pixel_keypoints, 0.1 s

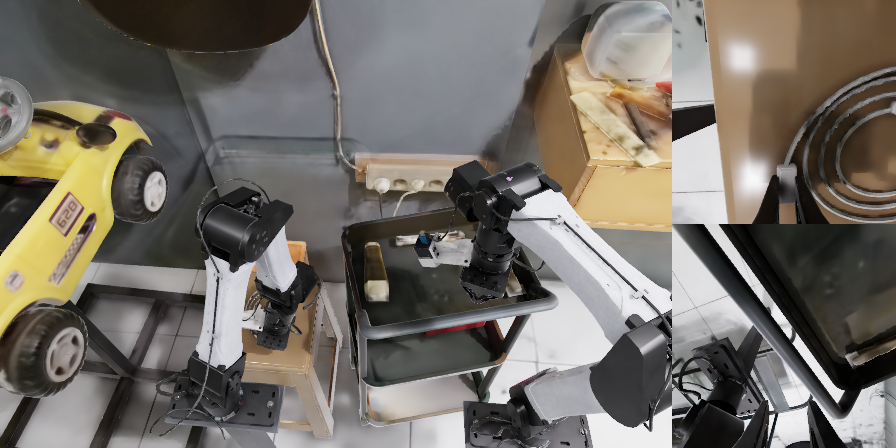R 241 111 790, 7 63 78, 41 -73 55, 30. L -153 269 1100, -26 57 78, 14 -77 62, 13. Camera 887, -6 -61 -79

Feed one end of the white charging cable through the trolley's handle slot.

R663536494643613500653582493 L440627468433654468431667475
